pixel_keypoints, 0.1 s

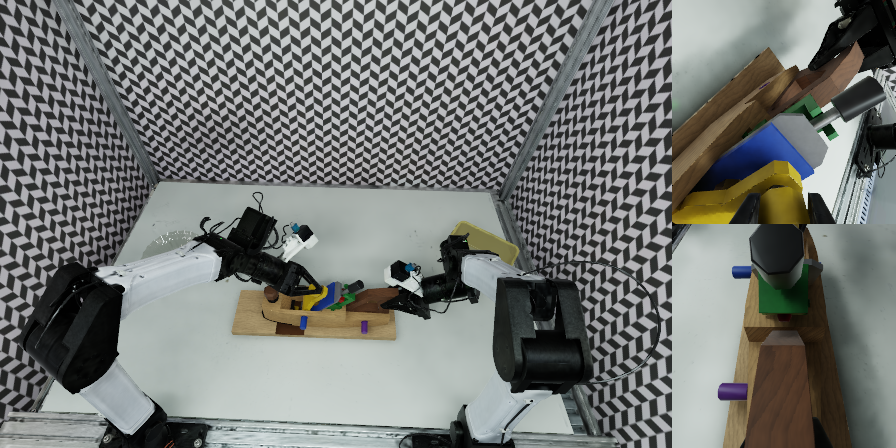R 112 173 799, -87 29 40, 4 -76 65, 22. L -50 140 774, 80 42 42, 45 3 -89, 27. Camera 817, 1 -65 -76

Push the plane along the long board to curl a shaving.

R601596500550619509549607491 L429564501479598520476591488
